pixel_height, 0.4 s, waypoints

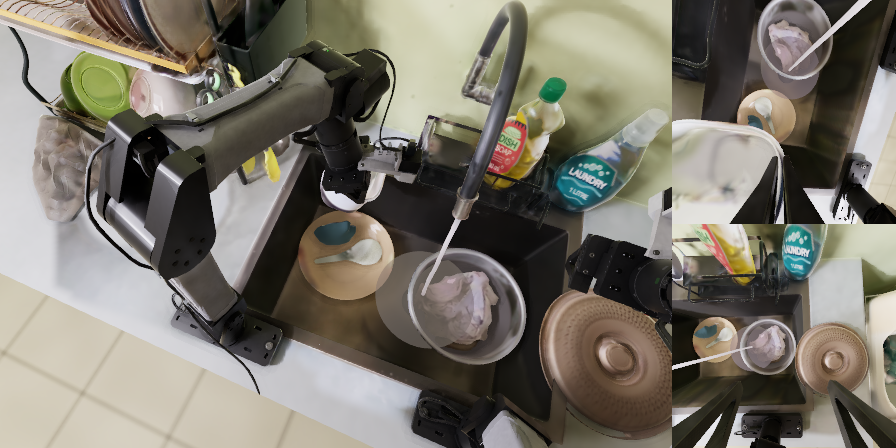R 362 454 147, 17 89 43, 93 1 -38, 92. L 44 547 319, 29 94 -18, -15 -15 -98, 7. Camera 907, 1 90 43, 100 -1 0

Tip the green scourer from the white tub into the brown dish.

R611274453500500500500 L437163451481495463493
